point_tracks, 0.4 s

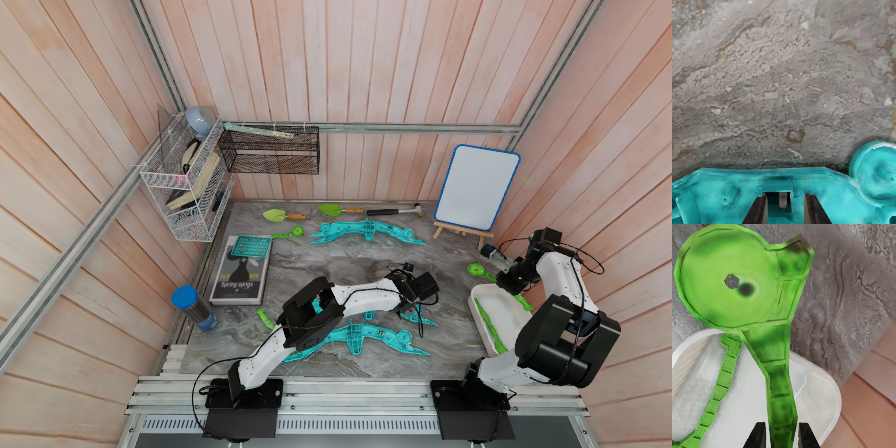R 512 180 838, 4 42 91, 78 -58 24, 15. L 200 247 893, 14 25 96, 94 28 -21, 20. Camera 886, 1 -65 -76
0: (525.3, 272.2, 0.730)
1: (498.4, 285.9, 0.834)
2: (505.7, 278.8, 0.843)
10: (400.1, 300.0, 0.778)
11: (402.9, 301.4, 0.889)
12: (390.9, 297.2, 0.898)

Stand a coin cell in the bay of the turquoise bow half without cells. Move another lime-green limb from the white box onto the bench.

0: (507.9, 259.1, 0.757)
1: (483.5, 273.8, 0.861)
2: (485.9, 268.9, 0.868)
10: (385.0, 280.8, 0.784)
11: (388.8, 287.4, 0.893)
12: (377.4, 281.6, 0.903)
